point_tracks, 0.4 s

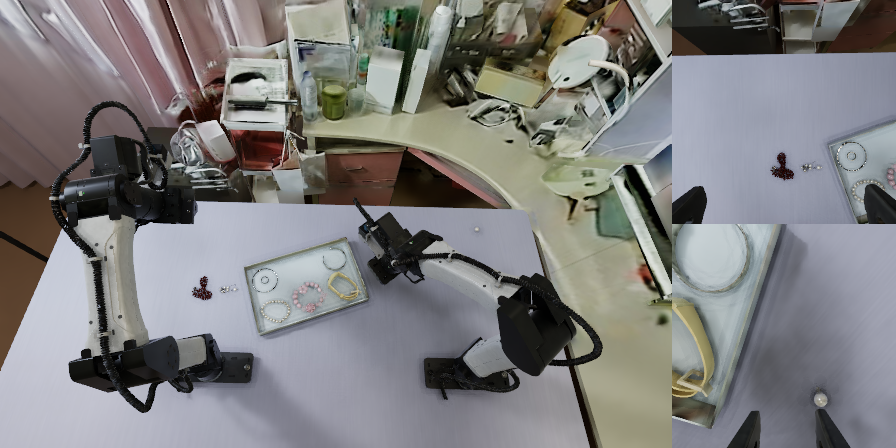R 118 112 950, -18 24 95, 78 -55 28, 34. L -345 -35 758, -2 1 100, 100 3 2, 94. Camera 967, 1 -48 -88
0: (396.7, 260.0, 0.835)
1: (373.5, 272.7, 0.942)
2: (388.9, 260.6, 0.957)
10: (141.2, 203.4, 0.638)
11: (198.3, 208.1, 0.759)
12: (143.4, 206.3, 0.757)

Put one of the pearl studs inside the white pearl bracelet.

0: (416.8, 263.3, 0.852)
1: (389.0, 273.5, 0.957)
2: (404.2, 261.5, 0.974)
10: (141.2, 203.4, 0.638)
11: (198.4, 208.1, 0.759)
12: (143.4, 206.2, 0.757)
